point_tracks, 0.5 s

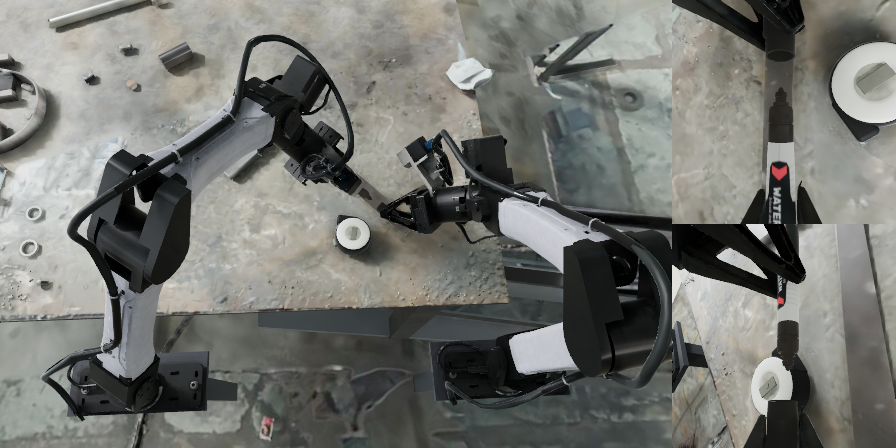R 93 -23 858, -83 7 55, 50 -32 80, 18. L 9 -87 883, 56 39 73, -63 77 7, 17. Camera 881, 1 -34 -94
0: (457.0, 204.8, 0.793)
1: (385.1, 214.3, 0.843)
2: (394.1, 207.7, 0.873)
10: (299.5, 140.5, 0.795)
11: (334.3, 183.2, 0.884)
12: (347.7, 166.7, 0.881)

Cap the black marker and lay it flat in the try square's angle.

0: (447.8, 198.9, 0.798)
1: (379.1, 207.4, 0.856)
2: (385.0, 203.6, 0.874)
10: (299.0, 141.2, 0.795)
11: (336.4, 180.7, 0.884)
12: (344.8, 170.2, 0.882)
